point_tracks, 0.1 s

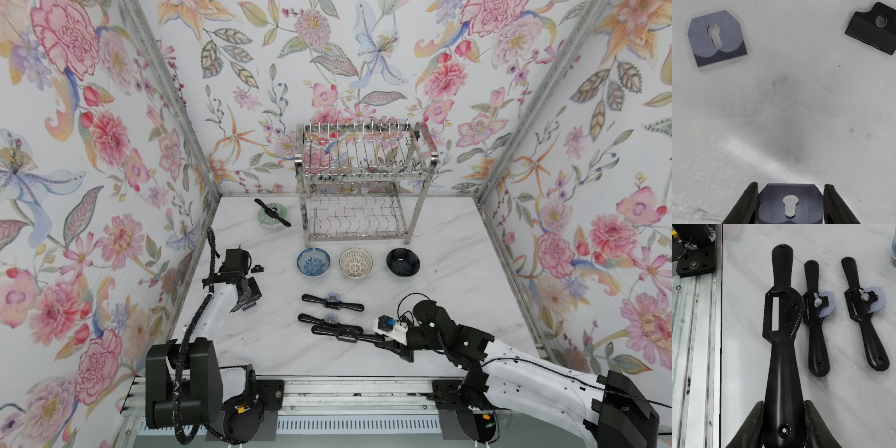R 119 318 769, -79 26 56, 19 -75 63, 26. L -282 232 872, -14 38 91, 86 -41 31, 43. Camera 887, 1 -62 -78
0: (421.1, 338.0, 0.702)
1: (378.5, 348.1, 0.754)
2: (380.1, 331.3, 0.783)
10: (239.1, 292.4, 0.763)
11: (255.2, 293.5, 0.882)
12: (236.0, 303.3, 0.863)

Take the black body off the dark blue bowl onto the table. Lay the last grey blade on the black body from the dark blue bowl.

0: (412.9, 341.1, 0.702)
1: (369.7, 347.0, 0.755)
2: (371.0, 334.7, 0.774)
10: (245.3, 296.5, 0.746)
11: (259.0, 293.4, 0.866)
12: (243.2, 300.8, 0.854)
